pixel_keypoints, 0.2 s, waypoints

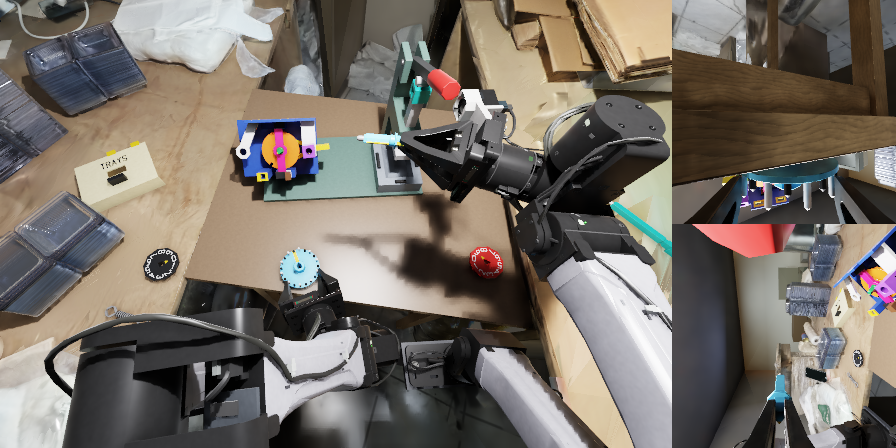R 93 -102 358, -93 -33 14, -1 41 91, 7. L -63 115 573, -33 -53 78, -93 33 -17, 65. Camera 599, 1 -41 -91

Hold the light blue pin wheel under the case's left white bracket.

R670422500575371510572387491 L484658482455590488477578479
